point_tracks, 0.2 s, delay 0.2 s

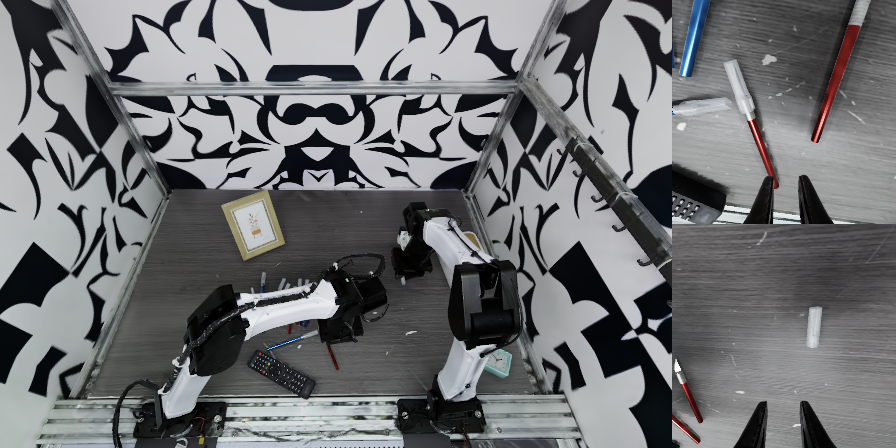R 188 146 914, -15 63 76, 99 9 12, 22. L 6 292 827, -4 64 77, 98 -12 15, 20. Camera 885, 1 -63 -78
0: (416.9, 251.8, 0.822)
1: (395.1, 275.1, 0.911)
2: (409.5, 276.1, 0.916)
10: (340.9, 318.8, 0.735)
11: (346.1, 336.5, 0.830)
12: (330.8, 339.2, 0.824)

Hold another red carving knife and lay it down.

0: (421.6, 259.3, 0.781)
1: (390.0, 280.9, 0.861)
2: (403.9, 283.6, 0.873)
10: (333.0, 329.3, 0.719)
11: (340.1, 344.2, 0.817)
12: (324.9, 350.1, 0.808)
